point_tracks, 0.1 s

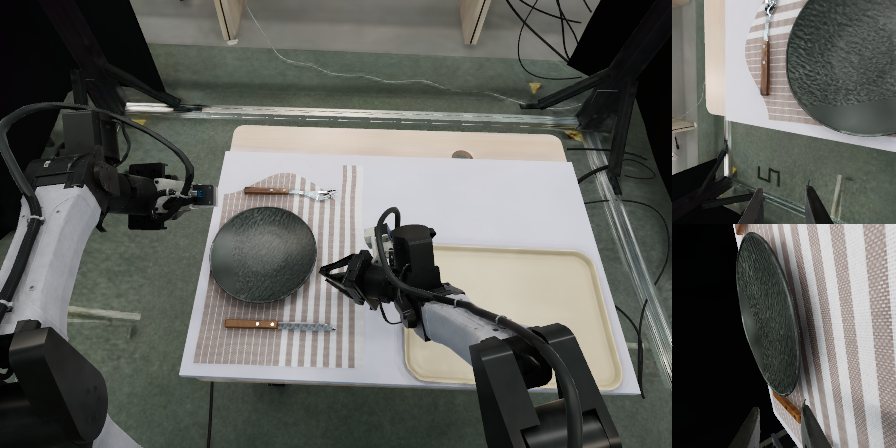R -12 92 786, -82 -6 57, 42 60 68, 25. L -260 -41 738, 33 2 94, 0 100 -3, 25. Camera 798, 1 -48 -88
0: (388.3, 283.8, 0.718)
1: (323.9, 268.3, 0.770)
2: (334.5, 281.3, 0.801)
10: (128.2, 193.8, 0.625)
11: (183.3, 213.3, 0.738)
12: (183.4, 187.2, 0.739)

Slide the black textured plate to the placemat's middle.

0: (388.3, 281.5, 0.716)
1: (323.9, 265.6, 0.769)
2: (334.5, 278.4, 0.800)
10: (128.2, 193.7, 0.625)
11: (183.2, 213.1, 0.738)
12: (183.4, 187.2, 0.739)
